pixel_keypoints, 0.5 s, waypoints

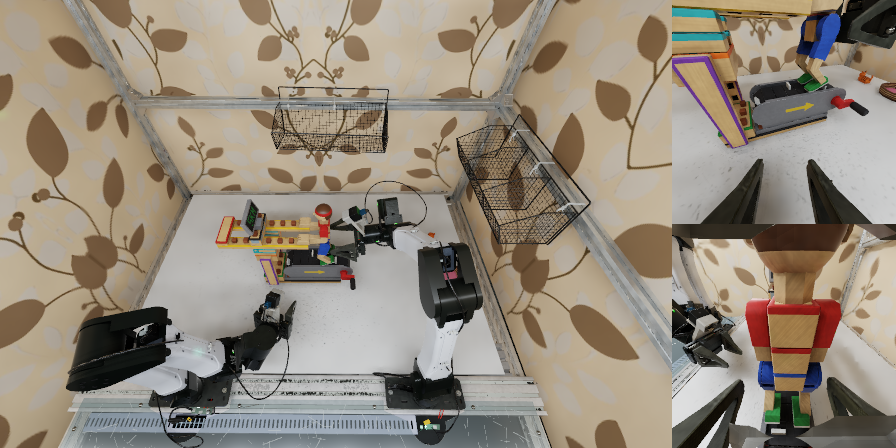R -6 44 827, -99 13 9, -4 -76 64, 89. L -145 228 806, 32 -53 79, 94 26 -20, 48. Camera 867, 0 -63 -78

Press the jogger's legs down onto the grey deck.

R532514498492546500492498505 L429669499460622500441612498
